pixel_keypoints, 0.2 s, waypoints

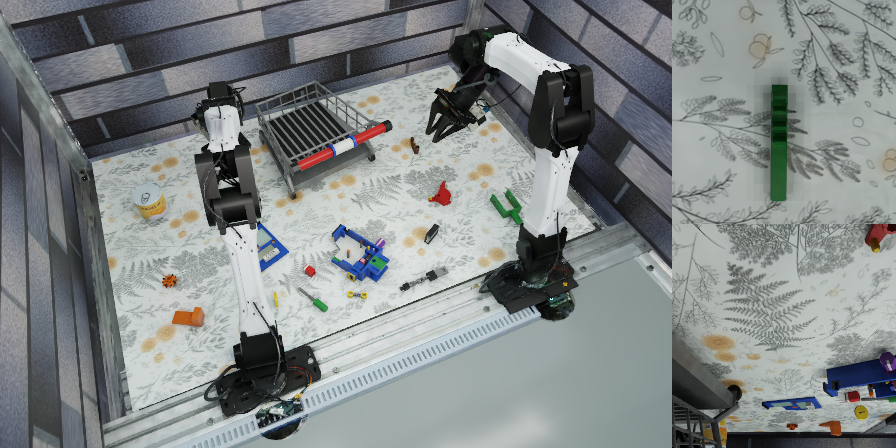R 229 -210 1138, -50 68 54, 40 73 -55, 28. L -273 -152 1216, -20 32 93, 73 -59 36, 23. Camera 955, 0 -59 -81

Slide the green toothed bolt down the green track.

R630304497593360494602375496 L391376500400402501384417499
